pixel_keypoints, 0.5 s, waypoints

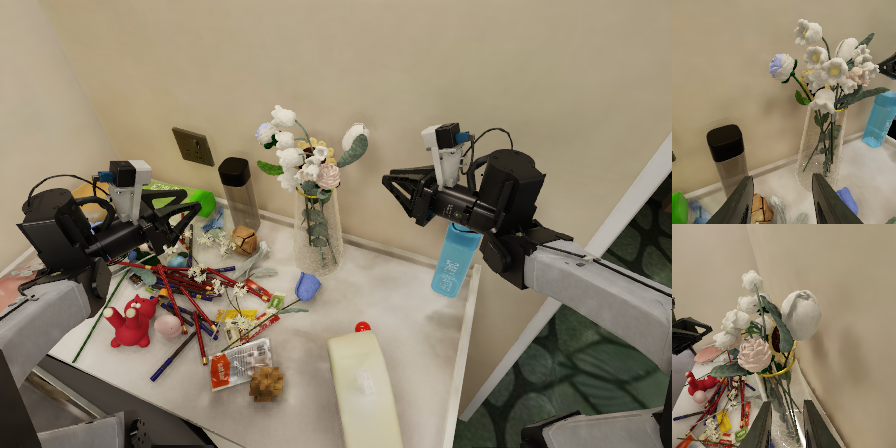R 94 -76 630, -79 -40 46, 61 -43 67, 24. L -252 -37 642, 71 -48 51, 70 50 -50, 44. Camera 704, 0 -68 -73

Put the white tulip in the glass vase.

R639476467560451477575429477 L282520500363482498342453502
